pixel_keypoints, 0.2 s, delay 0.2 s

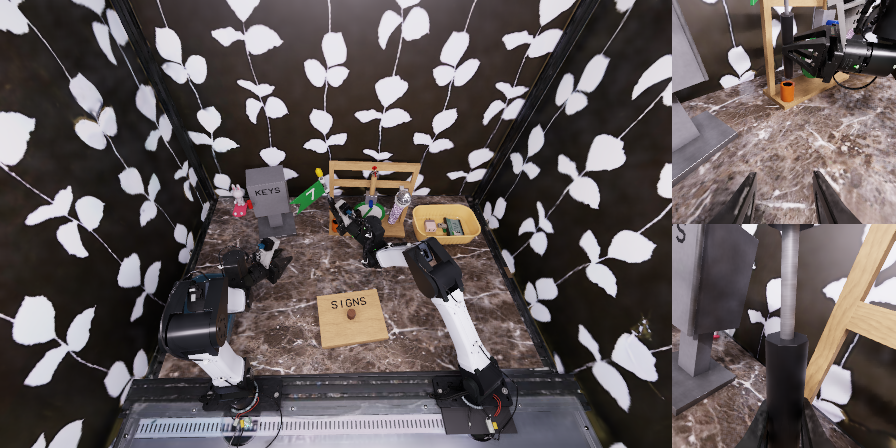R -5 -55 999, -66 -64 39, 73 -66 17, 22. L -170 103 910, 61 -40 68, 77 50 -40, 43. Camera 873, 1 -64 -77

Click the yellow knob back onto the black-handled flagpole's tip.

R521514511496487512501479510 L419575500456556498441538502
